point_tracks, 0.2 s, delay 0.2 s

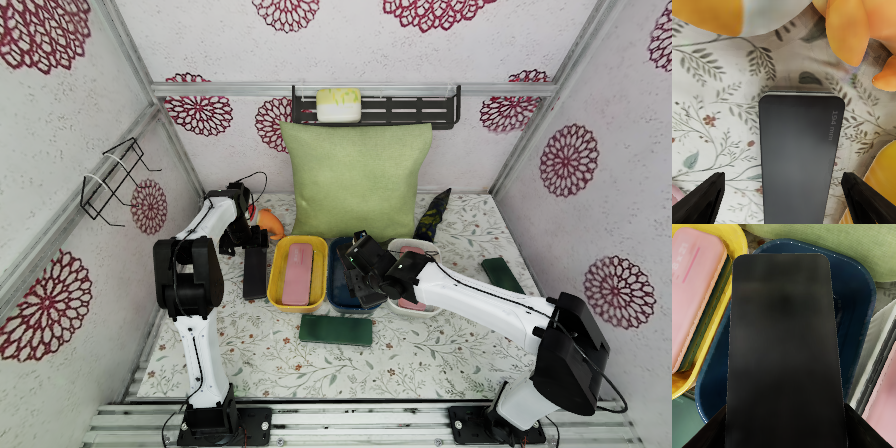R 73 140 744, -18 16 97, 95 -24 21, 70. L -274 85 884, -3 58 81, 98 -12 12, 86. Camera 793, 0 -64 -77
0: (378.0, 278.3, 0.627)
1: (347.4, 281.8, 0.734)
2: (379.1, 272.2, 0.753)
10: (239.3, 229.4, 0.787)
11: (265.8, 248.9, 0.891)
12: (231.4, 253.3, 0.878)

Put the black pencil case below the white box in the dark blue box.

0: (357.8, 274.0, 0.684)
1: (341.8, 269.9, 0.804)
2: (369.1, 270.6, 0.802)
10: (240.1, 230.2, 0.790)
11: (266.7, 249.8, 0.893)
12: (232.2, 254.4, 0.880)
